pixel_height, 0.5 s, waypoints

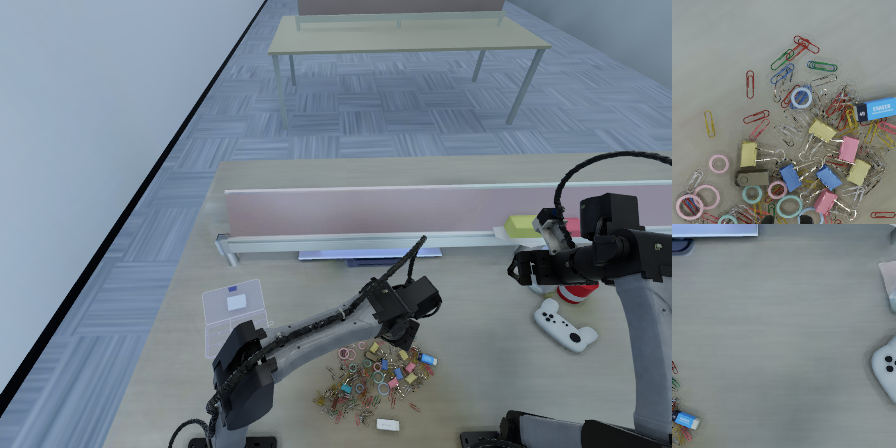R 409 531 349, -1 88 48, 100 0 2, 93. L 126 698 291, 19 95 25, 85 -3 -53, 13. Camera 839, -1 73 68, 100 2 0

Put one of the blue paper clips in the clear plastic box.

R535271308 L402322060492591525499
